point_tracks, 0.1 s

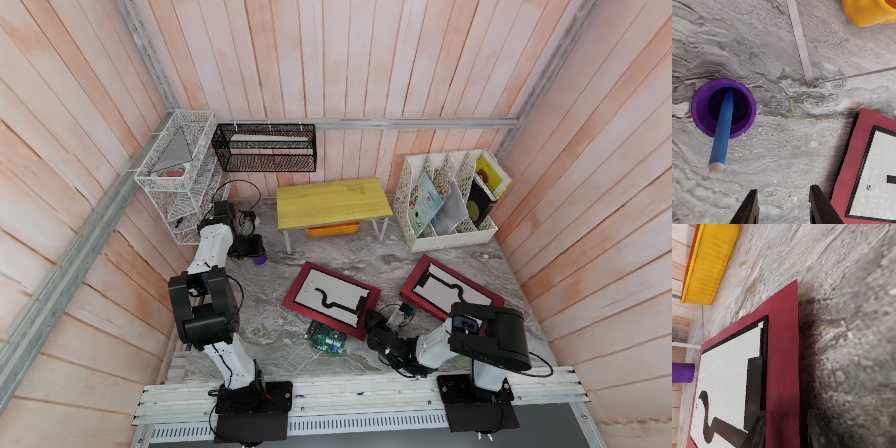R 114 293 889, -30 -36 88, 56 68 47, 25. L -256 93 904, 25 32 91, 97 -9 -24, 31. Camera 896, 2 -62 -78
0: (388.0, 341.4, 0.783)
1: (367.4, 310.3, 0.878)
2: (374.4, 317.6, 0.899)
10: (237.6, 242.7, 0.794)
11: (265.7, 251.6, 0.898)
12: (251.8, 252.6, 0.910)

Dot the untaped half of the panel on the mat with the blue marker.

0: (388.0, 341.4, 0.783)
1: (367.3, 310.3, 0.878)
2: (374.4, 317.6, 0.900)
10: (232.9, 241.7, 0.799)
11: (256.9, 251.4, 0.909)
12: (241.8, 252.1, 0.914)
